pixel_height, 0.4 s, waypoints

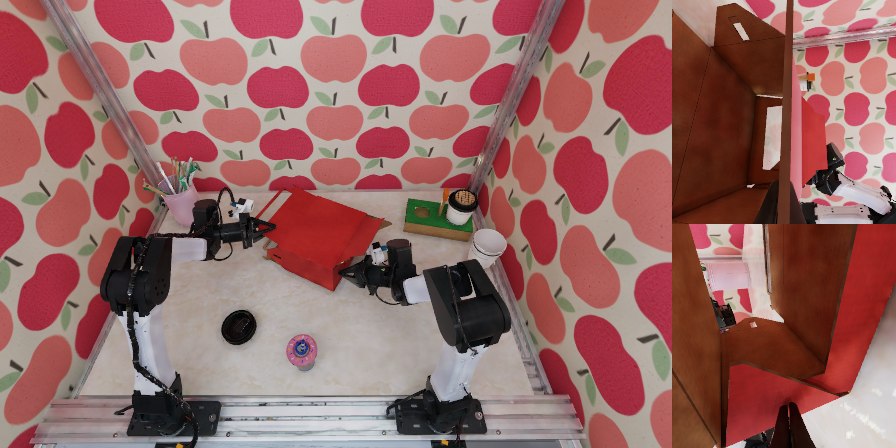R 6 784 482, -87 36 32, 32 93 -18, 0. L -204 727 606, 95 15 28, 18 -98 -9, 3. Camera 861, -1 76 65, 100 2 0

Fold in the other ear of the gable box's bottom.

R362267099525501493500 L273233107490497502497
